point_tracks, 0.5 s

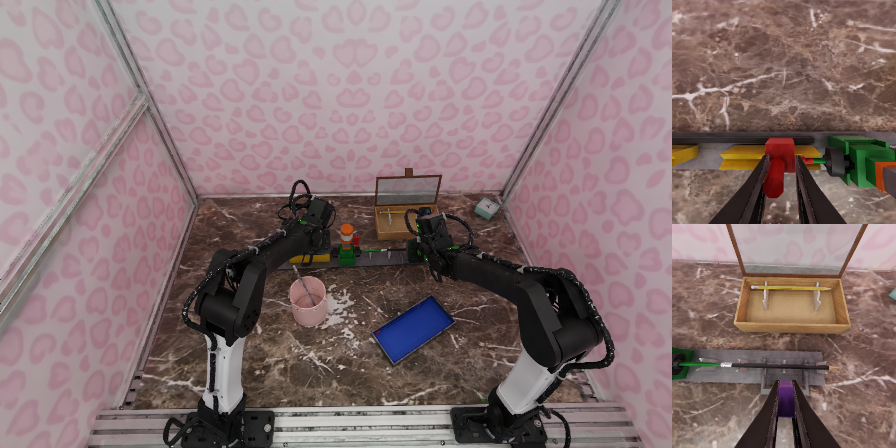R 240 64 958, -2 -7 100, 100 -4 2, 14. L -68 63 986, -1 15 99, 100 -4 1, 29. Camera 883, -1 -63 -77
0: (430.8, 252.5, 0.838)
1: (412.2, 246.2, 0.958)
2: (423.7, 245.7, 0.958)
10: (310.8, 240.9, 0.868)
11: (321.7, 244.8, 0.987)
12: (305.4, 245.4, 0.986)

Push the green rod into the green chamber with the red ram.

0: (430.8, 252.5, 0.838)
1: (414.6, 246.1, 0.958)
2: (421.4, 245.8, 0.958)
10: (316.9, 242.2, 0.868)
11: (326.4, 246.3, 0.987)
12: (310.5, 246.9, 0.986)
